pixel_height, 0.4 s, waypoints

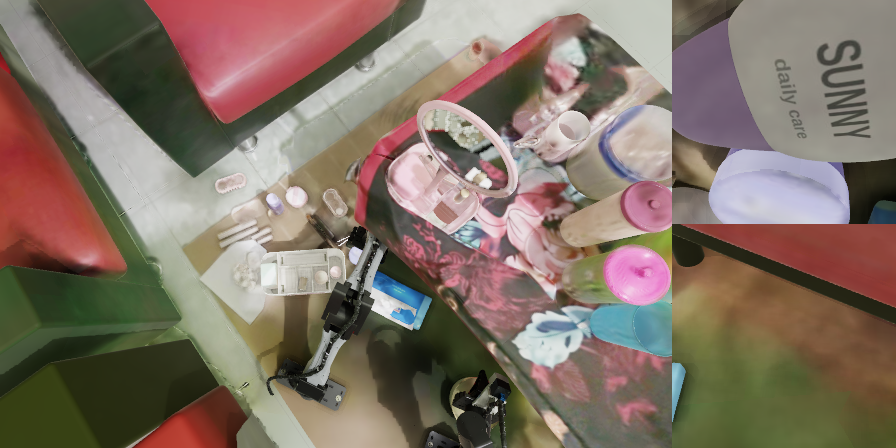R 353 996 -148, 35 53 77, 91 -1 -41, 0. L 79 1166 180, -23 96 -16, 89 14 -43, 77. Camera 1222, 0 97 22, 100 0 0

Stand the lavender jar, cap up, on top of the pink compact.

R482375226500500500501 L359255024500499499500
